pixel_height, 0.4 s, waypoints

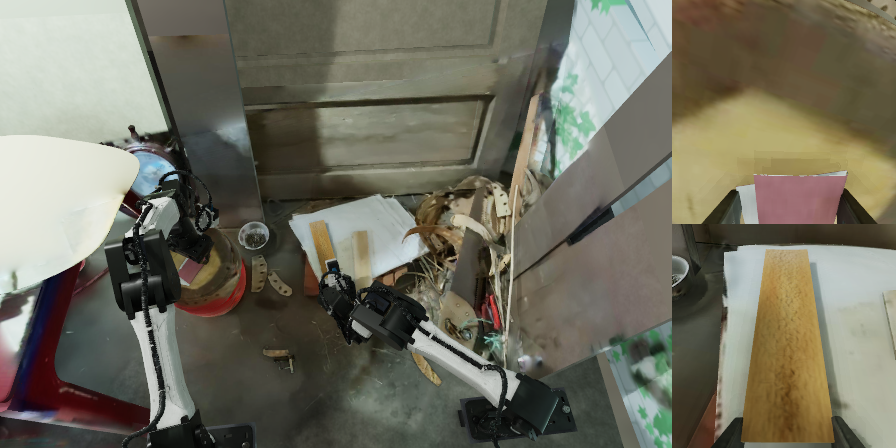R -33 1214 404, -23 51 83, 97 2 26, 49. L -390 1054 410, -2 99 -12, 90 -3 -43, 55. Camera 1307, -2 90 43, 100 2 0

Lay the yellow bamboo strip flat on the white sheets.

R333277089501503501458 L197249252508501499460
